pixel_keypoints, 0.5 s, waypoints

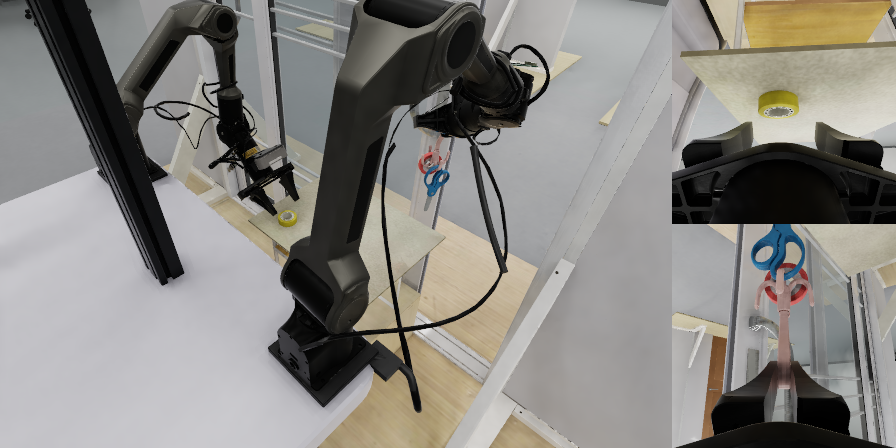R 207 -185 774, -8 -11 99, -100 6 -8, 11. L -130 -51 1023, 57 82 6, 69 -51 50, 67. Camera 1276, 1 -75 -66

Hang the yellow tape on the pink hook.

R635340500614353500604354501 L419414494462457492436484481
